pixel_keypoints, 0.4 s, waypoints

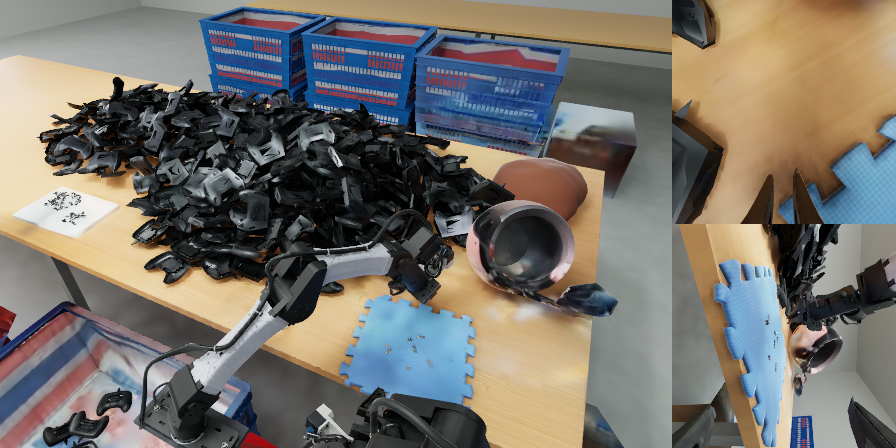R 76 367 846, 30 -50 81, 15 -81 -56, 92. L 241 182 1117, 48 47 74, 55 50 -67, 12. Camera 855, 0 -80 -60

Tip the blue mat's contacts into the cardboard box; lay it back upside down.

R515864532531809524533760529 L577590511595617514588609509
